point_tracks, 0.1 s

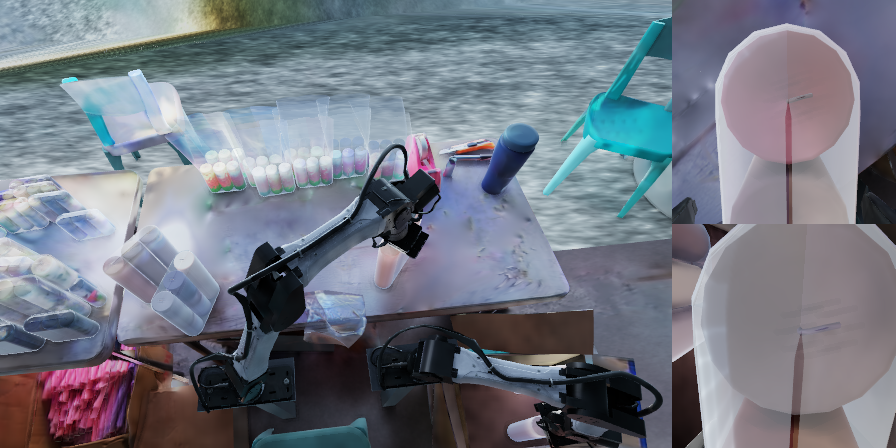R 602 569 1053, 19 48 86, 16 85 -51, 61. L 142 33 873, 20 27 94, 82 48 -32, 91. Camera 941, -3 -52 -85
0: (560.9, 422.9, 0.950)
1: (540.8, 407.8, 1.073)
2: (553.6, 439.6, 1.032)
10: (393.0, 224.1, 0.760)
11: (416.6, 249.6, 0.855)
12: (376.0, 226.6, 0.890)

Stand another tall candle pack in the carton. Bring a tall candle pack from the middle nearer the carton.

0: (572.2, 422.3, 0.909)
1: (550.4, 406.7, 1.033)
2: (564.1, 439.9, 0.991)
10: (394.2, 219.7, 0.746)
11: (418.3, 246.5, 0.841)
12: (376.5, 222.9, 0.876)
